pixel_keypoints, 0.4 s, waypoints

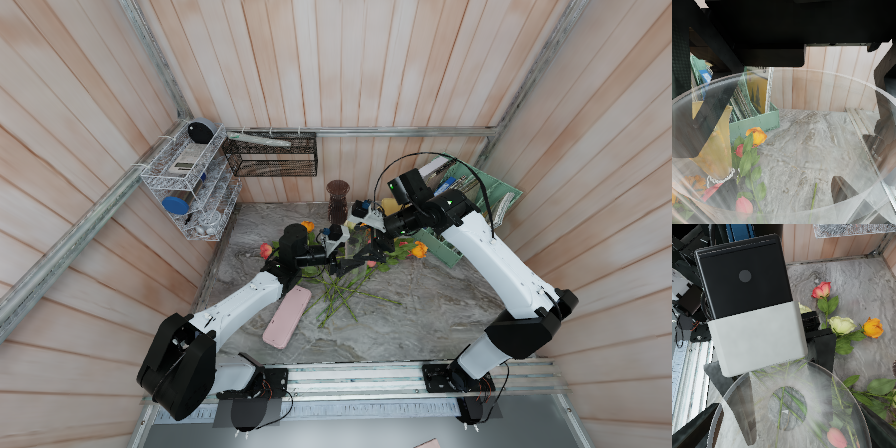R 59 46 578, -76 38 53, 8 -75 65, 92. L 61 79 617, 98 -7 18, 16 76 -63, 69. Camera 798, 0 -64 -77

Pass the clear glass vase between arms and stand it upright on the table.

R563497486521540505521505466 L480549513524562521518528513
